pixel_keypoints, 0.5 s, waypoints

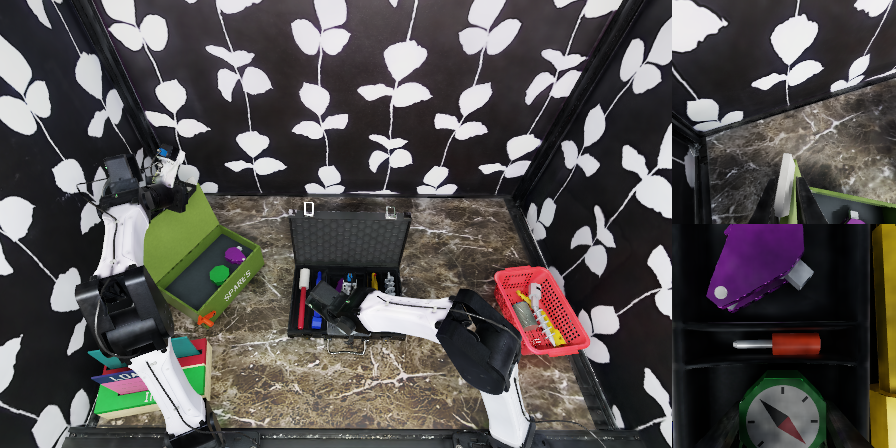R 34 251 925, 2 27 96, 100 3 -3, 50. L -371 -91 910, 30 -27 91, 94 27 -22, 13. Camera 893, 1 -64 -77

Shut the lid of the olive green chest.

R513643500505644500518644501 L349489471383467476375457466
